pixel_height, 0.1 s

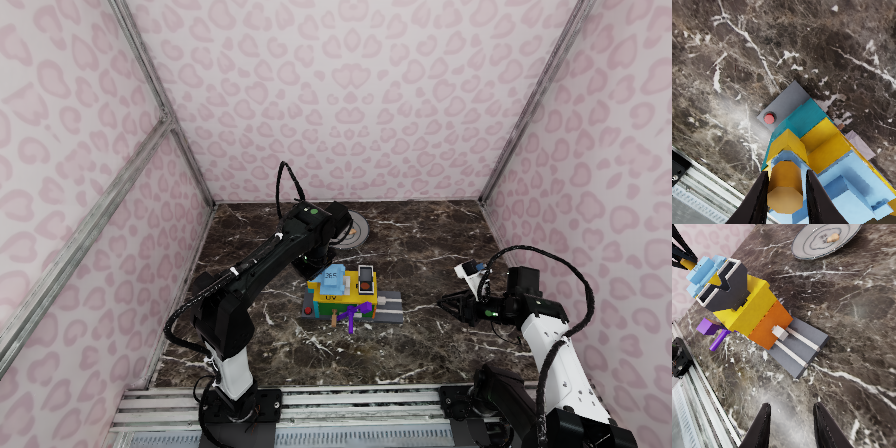R 283 712 348, -73 54 43, 68 45 58, 27. L -69 680 417, -13 98 12, 71 0 71, 28. Camera 874, 0 75 66, 100 0 0

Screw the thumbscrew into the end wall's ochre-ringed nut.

R444301162500500500501 L312273194500500500495
